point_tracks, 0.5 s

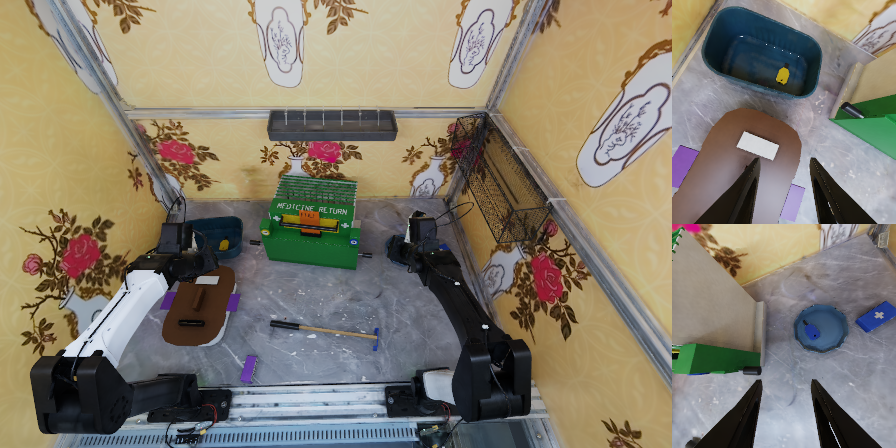R 189 73 871, -12 -5 99, 95 28 13, 50. L -377 113 849, -3 9 100, 92 -39 7, 50. Camera 895, 1 -64 -77
0: (414.6, 254.7, 0.752)
1: (388.1, 245.1, 0.866)
2: (409.7, 251.5, 0.875)
10: (187.4, 264.5, 0.730)
11: (218.2, 257.8, 0.852)
12: (195.5, 267.3, 0.847)

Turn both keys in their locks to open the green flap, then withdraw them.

0: (417.8, 239.6, 0.870)
1: (391.9, 241.5, 0.981)
2: (409.8, 238.1, 0.995)
10: (198.2, 236.0, 0.845)
11: (224.2, 239.4, 0.965)
12: (204.7, 242.9, 0.962)
